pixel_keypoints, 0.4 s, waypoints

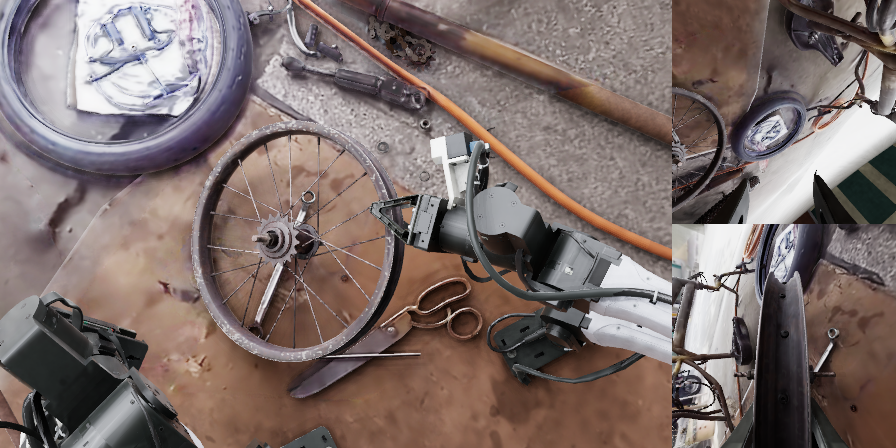R 63 -17 1093, -83 -26 49, 49 5 87, 31. L -261 103 855, -43 -23 87, -81 -33 -48, 43. Camera 1231, 0 -22 -97

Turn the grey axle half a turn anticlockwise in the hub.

R635517513546477520551480495 L259725500203642499268670501
